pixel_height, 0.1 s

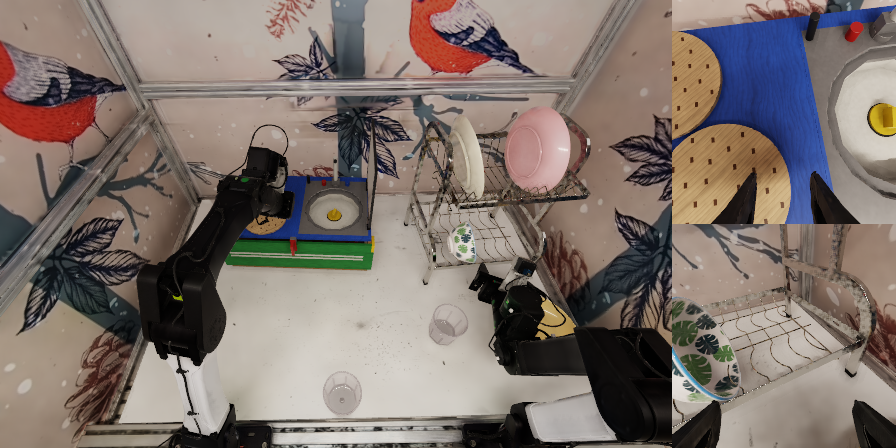R 423 687 402, 32 24 92, 94 7 -35, 90. L -150 592 556, 11 80 59, 98 1 -19, 37. Camera 797, -1 77 64, 100 1 0

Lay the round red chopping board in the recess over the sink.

R501274111500500500500 L271200230509497498501
